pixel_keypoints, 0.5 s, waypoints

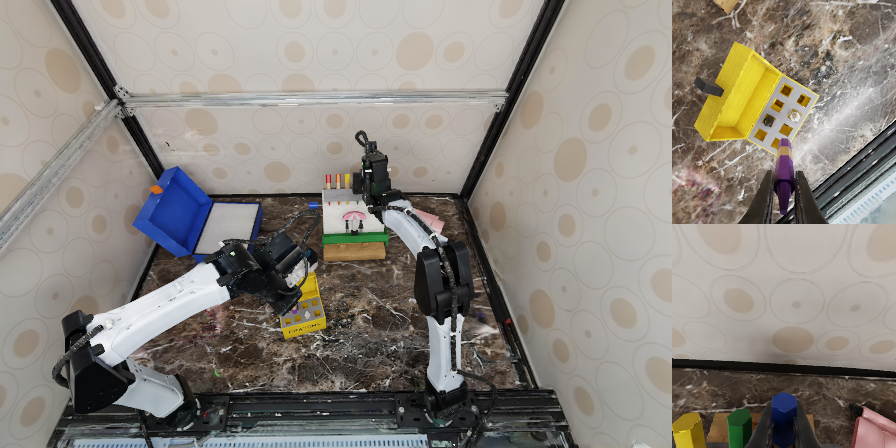R 95 -156 956, -5 -45 89, 100 -4 4, 13. L -109 177 743, 23 42 88, 70 55 -45, 15. Camera 897, 0 -64 -77

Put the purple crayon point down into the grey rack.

R535452506527432505534431505 L419582481456585490450577482
